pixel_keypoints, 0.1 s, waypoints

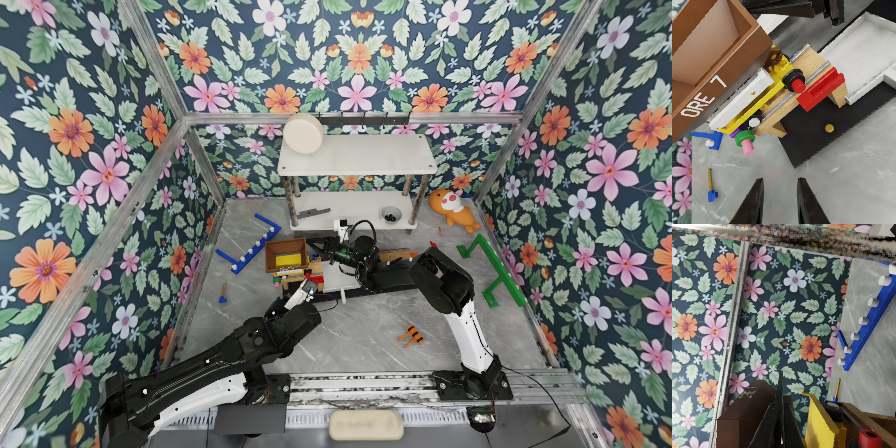R -80 59 892, -93 -33 17, -1 49 87, 5. L -127 216 781, -3 -27 96, 80 57 18, 25. Camera 908, 0 -63 -78

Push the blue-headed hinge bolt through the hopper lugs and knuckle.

R510545508476525510476528500 L450651500463620501448606499
